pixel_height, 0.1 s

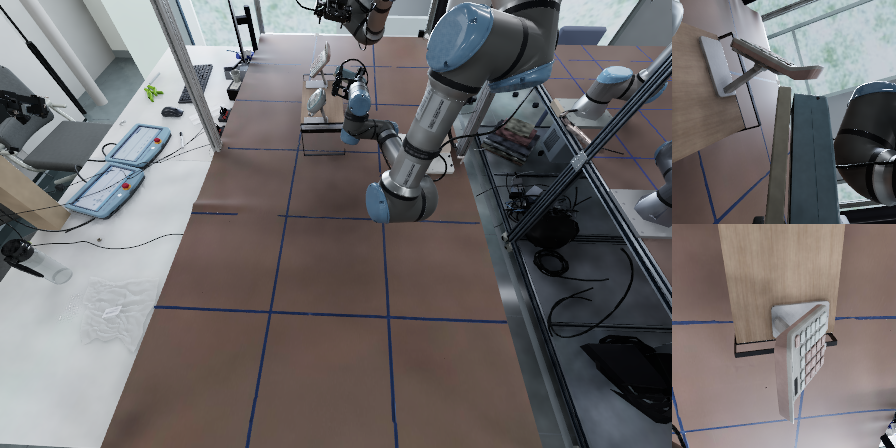R -25 564 1408, -19 85 49, -98 -21 -2, 88. L 85 695 1206, 1 29 96, 28 -92 27, 51. Camera 1007, 0 83 57, 100 0 0

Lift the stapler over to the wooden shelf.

R330024442 L359072308499499502460
